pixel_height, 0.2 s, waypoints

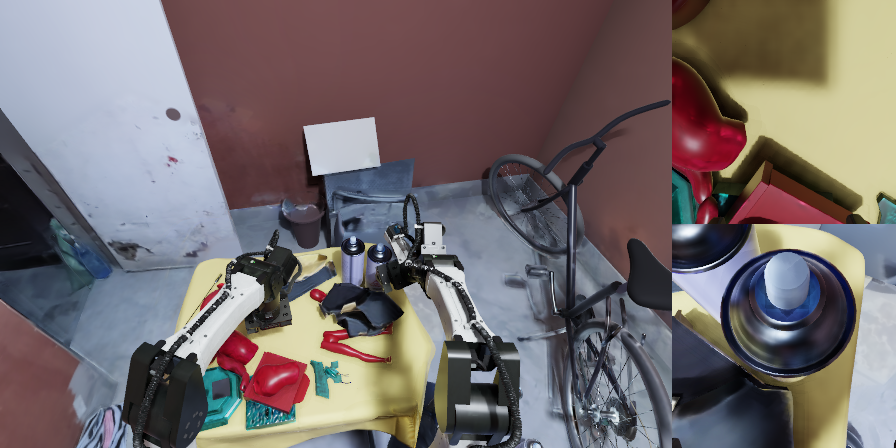R 141 723 530, -29 77 56, 90 2 44, 94. L -177 764 400, -14 98 11, 95 10 29, 53. Camera 889, -1 72 70, 100 2 0

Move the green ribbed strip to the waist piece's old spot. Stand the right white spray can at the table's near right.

R396263192509499503501 L286343137516491502501
